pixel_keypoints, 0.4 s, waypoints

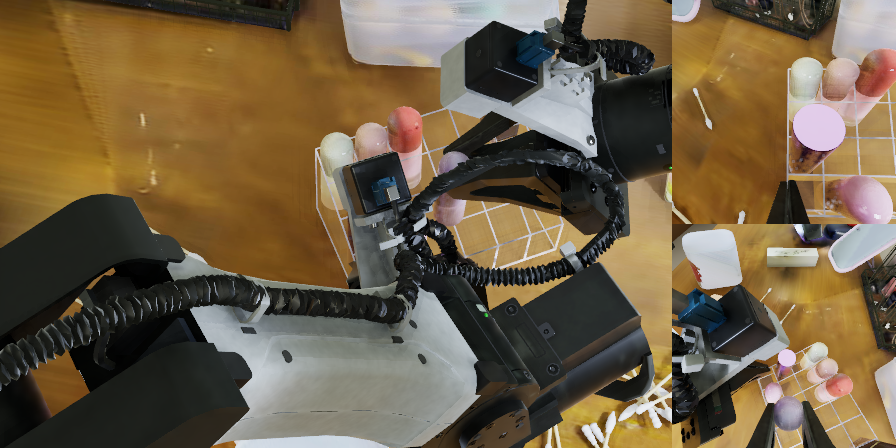R 77 -32 754, -83 19 53, 4 -91 40, 19. L 17 34 821, -31 -39 87, 93 -30 20, 1. Camera 765, 0 -52 -86

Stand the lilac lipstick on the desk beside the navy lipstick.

R876374456685389481699330471 L593718502537582502514593503
